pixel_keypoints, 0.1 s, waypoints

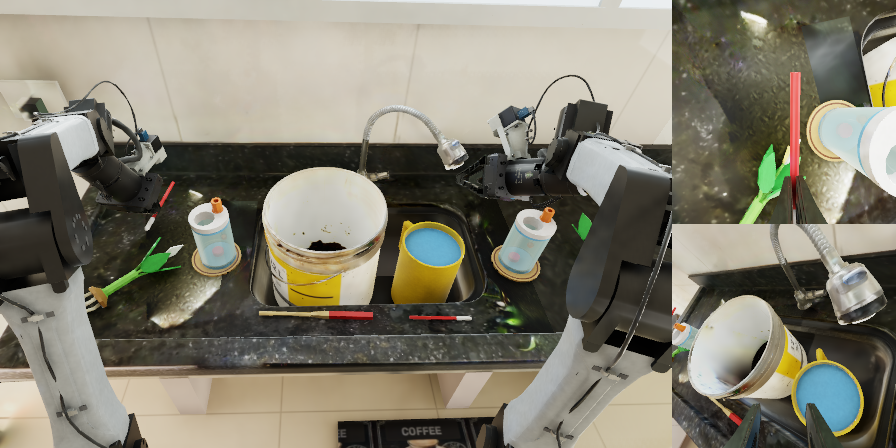R 233 -77 728, -58 -5 81, 81 5 58, 34. L -350 -30 797, 15 37 92, 97 10 -20, 5. Camera 702, 4 -70 -71

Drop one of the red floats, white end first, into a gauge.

R679429498605431498627440501 L288412467335456475326453474
